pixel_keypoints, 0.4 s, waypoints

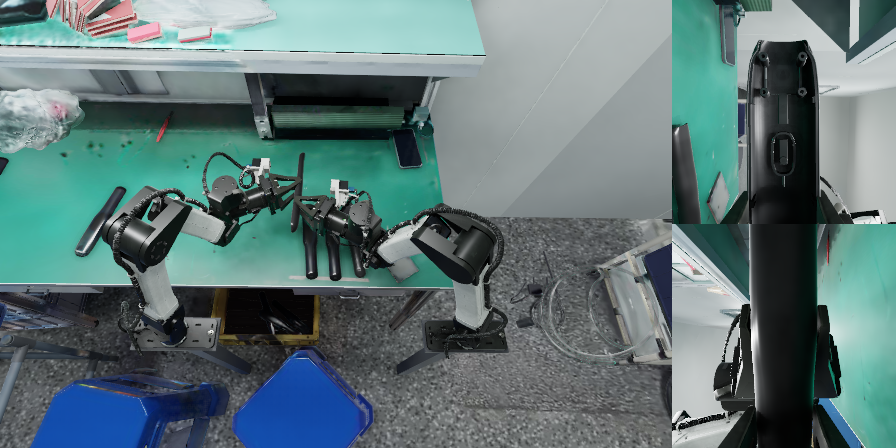R -93 -52 918, -88 -44 20, -3 46 89, 32. L -102 -101 944, 91 -35 21, 3 -46 -89, 36. Camera 951, 2 -45 -89

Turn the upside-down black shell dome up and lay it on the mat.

R505499500463464508464475493 L417465500460435505462449495
